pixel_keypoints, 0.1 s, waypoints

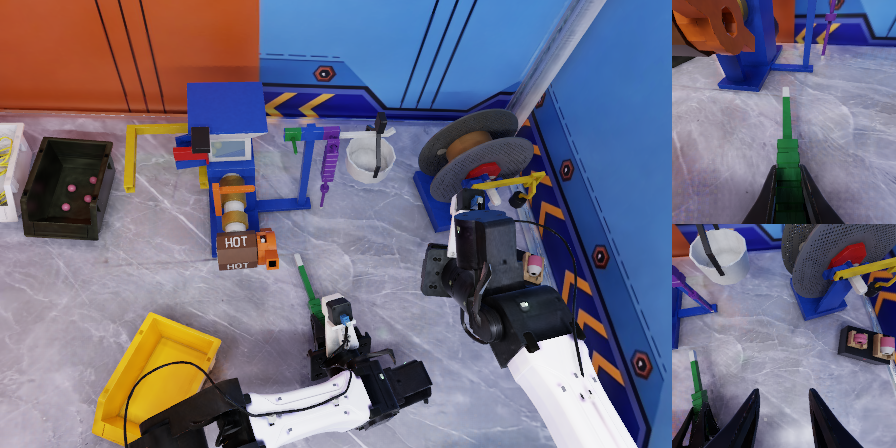R 163 51 756, -7 -20 98, 99 9 9, 43. L -26 162 849, -38 -57 73, 92 -22 31, 20. Camera 847, 14 -50 -85

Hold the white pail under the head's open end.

R633588500585548499628553500 L517741418498652434482657439
